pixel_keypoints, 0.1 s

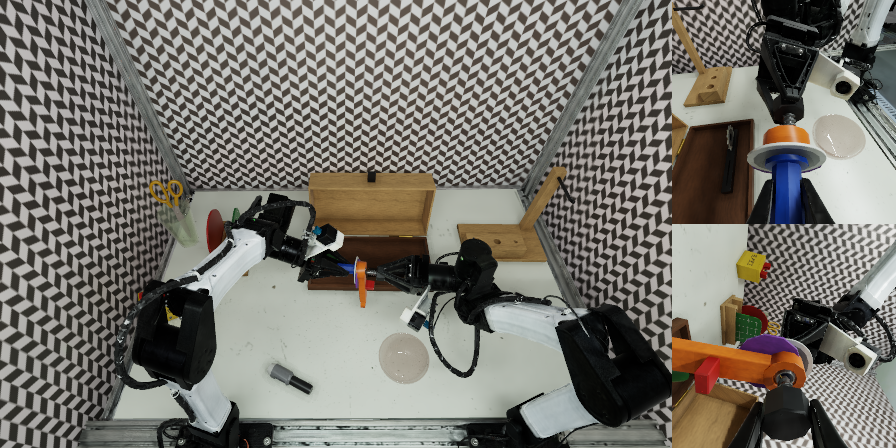R 103 104 768, -99 -8 14, -10 -40 -91, 32. L 17 96 781, 92 33 19, -16 79 -60, 21. Camera 879, -2 -63 -77

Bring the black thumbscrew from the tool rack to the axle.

R601580502544574483545570521 L456539500507572508508560492
